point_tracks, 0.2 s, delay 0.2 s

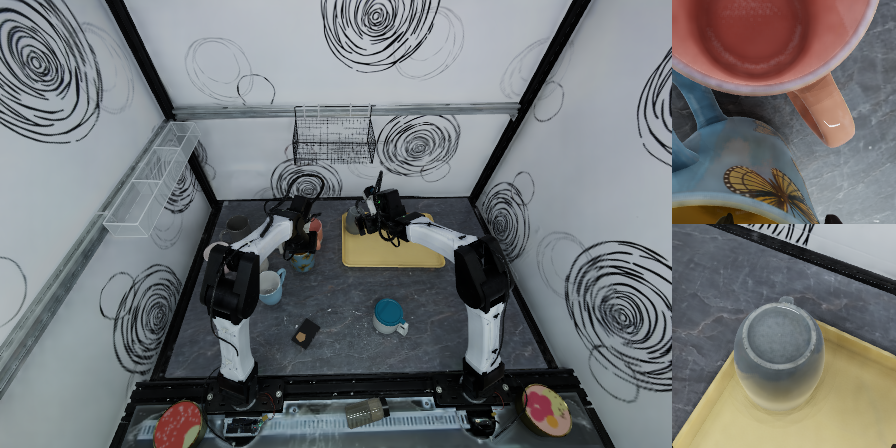R 115 -21 984, -34 -10 94, 89 -34 29, 95. L -99 87 947, 16 39 91, 99 -2 -16, 39. Camera 875, 0 -65 -76
0: (385.0, 221.3, 0.872)
1: (354.1, 223.8, 0.968)
2: (381.5, 213.0, 1.001)
10: (297.4, 237.0, 0.838)
11: (315.6, 249.2, 0.942)
12: (299.0, 249.2, 0.952)

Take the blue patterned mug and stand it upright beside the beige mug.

0: (375.9, 219.6, 0.929)
1: (347.3, 222.3, 1.024)
2: (373.2, 211.9, 1.058)
10: (298.5, 232.7, 0.829)
11: (317.5, 244.5, 0.933)
12: (300.7, 244.7, 0.944)
